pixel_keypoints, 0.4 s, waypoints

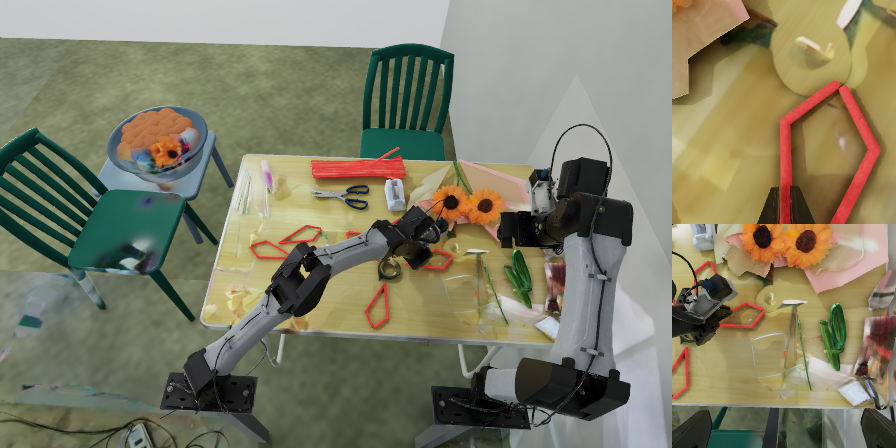R 382 22 797, 2 13 99, 100 3 -2, 92. L 246 85 1112, 52 23 82, 50 70 -52, 8. Camera 985, -1 -57 -82

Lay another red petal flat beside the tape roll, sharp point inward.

R718505500659515500714517500 L570527483592546481582530488
